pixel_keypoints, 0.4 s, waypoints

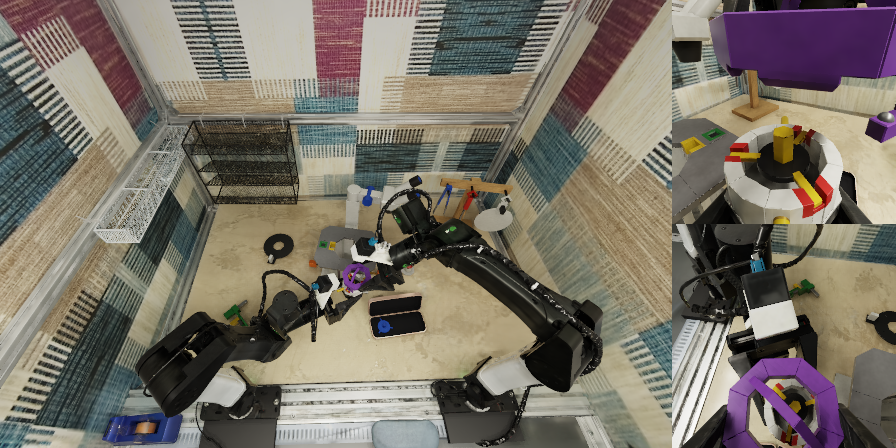R 61 124 684, -79 48 39, -16 -77 62, 66. L 38 176 754, 89 -36 28, 45 69 -57, 56. Camera 884, -1 -63 -77

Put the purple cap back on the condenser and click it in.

R562545525523597532517557520 L473628500520614503508583497
